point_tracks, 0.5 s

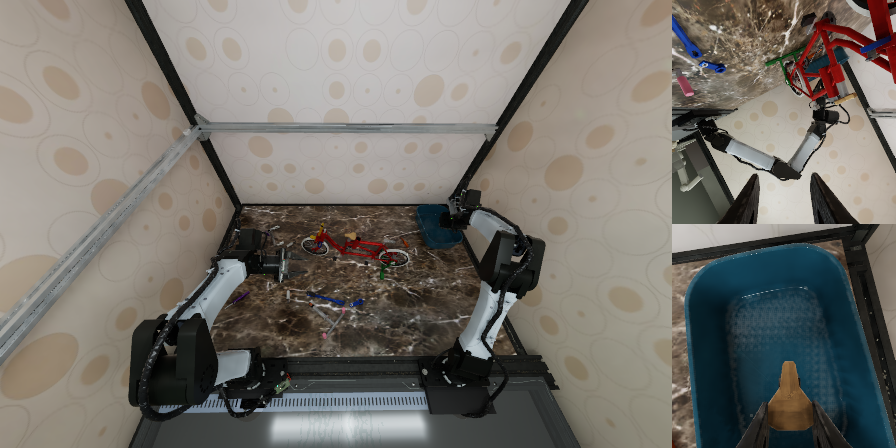R 488 -3 921, 5 11 99, 99 10 -6, 31. L -103 136 670, 89 12 45, 1 -97 23, 36. Camera 793, 1 -65 -76
0: (458.8, 219.7, 0.802)
1: (438.5, 222.8, 0.923)
2: (450.0, 223.9, 0.920)
10: (266.5, 264.6, 0.616)
11: (304.9, 256.9, 0.676)
12: (304.1, 274.4, 0.663)

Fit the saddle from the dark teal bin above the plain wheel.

0: (461.1, 217.5, 0.785)
1: (443.8, 220.9, 0.905)
2: (448.4, 221.3, 0.904)
10: (266.5, 264.6, 0.616)
11: (304.9, 256.8, 0.676)
12: (304.1, 274.5, 0.663)
